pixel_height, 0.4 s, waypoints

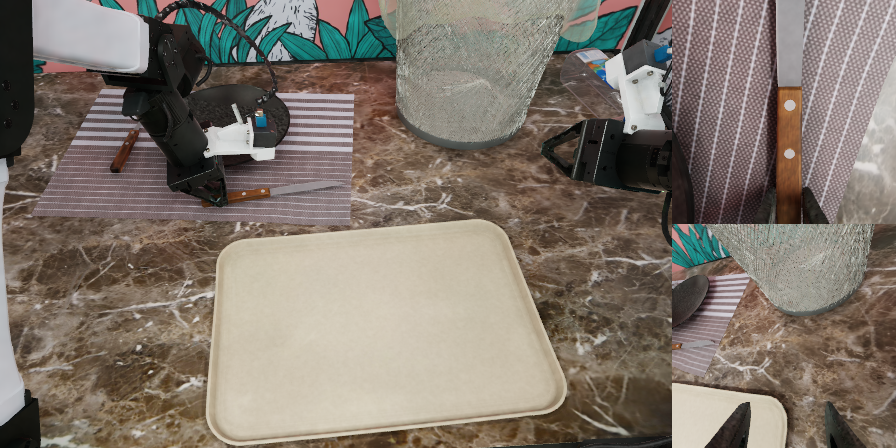R 264 407 464, -39 55 74, 91 37 21, 46. L -168 534 522, 26 96 5, 21 -1 -98, 15. Camera 551, 0 75 66, 100 1 0

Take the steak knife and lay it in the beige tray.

R567152144500500500499 L219193019500500499485
